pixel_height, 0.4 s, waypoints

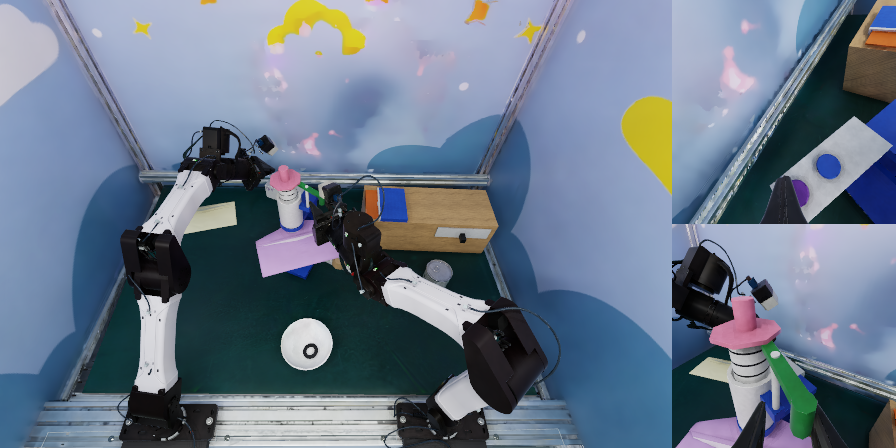R -26 569 528, -48 5 88, 88 -2 48, 32. L -176 645 727, 64 51 57, 52 26 -82, 0. Camera 880, 2 77 63, 100 -2 0

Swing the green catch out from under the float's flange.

R313202321503512503499 L270170235
